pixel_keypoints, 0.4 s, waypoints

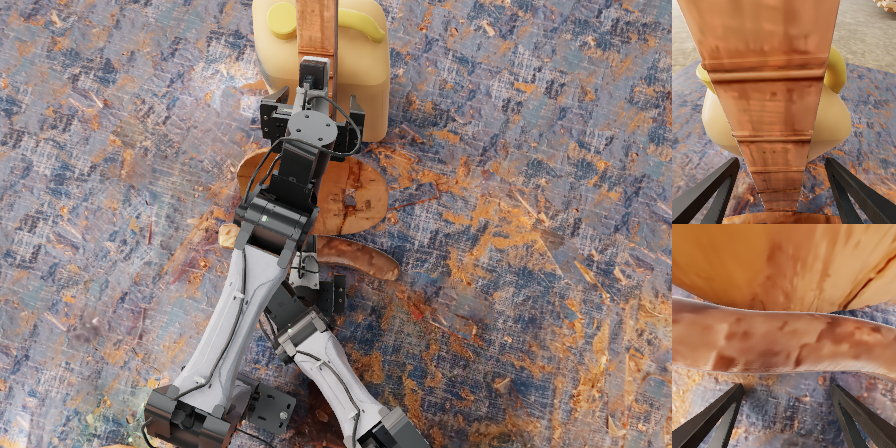R -50 98 1116, 7 -34 94, 100 5 -5, 92. L -24 -178 867, 14 -76 64, 99 14 -5, 91. Camera 1137, 0 -13 -99

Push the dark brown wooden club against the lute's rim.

R474639448451587453511592454 L457468436516376440431361442
